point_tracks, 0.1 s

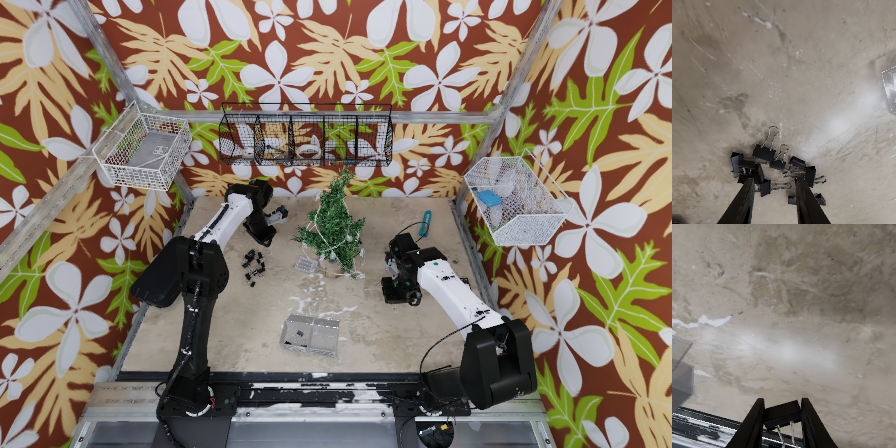R 164 222 833, -16 57 81, 98 -2 21, 26. L -250 63 996, 1 59 80, 70 57 -43, 26. Camera 891, 0 -64 -77
0: (406.4, 283.0, 0.737)
1: (384.3, 300.1, 0.829)
2: (399.0, 298.9, 0.838)
10: (257.0, 221.3, 0.899)
11: (268.8, 245.8, 0.986)
12: (261.0, 238.0, 1.006)

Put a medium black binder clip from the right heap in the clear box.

0: (398.6, 293.3, 0.718)
1: (378.0, 305.1, 0.817)
2: (388.6, 305.8, 0.822)
10: (258.3, 223.3, 0.928)
11: (268.0, 249.3, 1.008)
12: (262.5, 240.5, 1.033)
